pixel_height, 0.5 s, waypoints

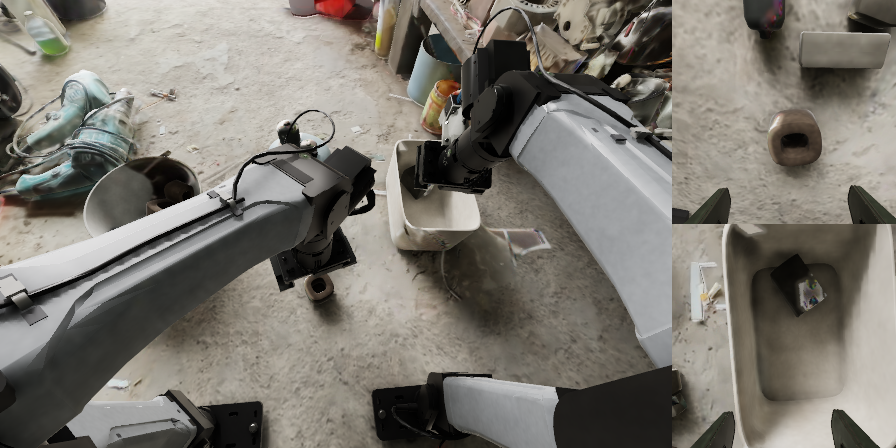R 193 381 306, 2 92 38, 100 1 -8, 60. L -21 453 163, -1 100 3, 93 0 38, 75. Camera 557, 4 87 49, 100 -4 0

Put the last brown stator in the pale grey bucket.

R453177198498501499502 L318278081495492499501
